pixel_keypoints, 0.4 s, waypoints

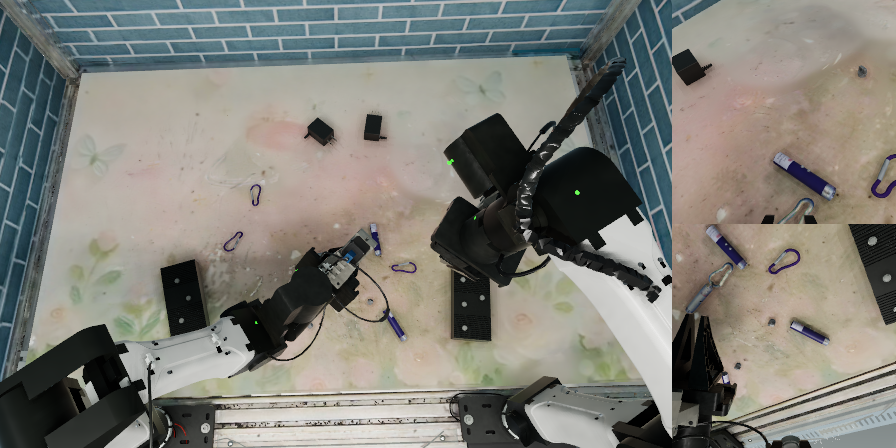R 153 46 604, -19 31 93, 82 57 -2, 7. L 31 47 763, 57 -51 64, 71 70 -8, 12. Camera 828, -2 -34 -94

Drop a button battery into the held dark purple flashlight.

R673507502619540502631552502 L508570469546530503514508511
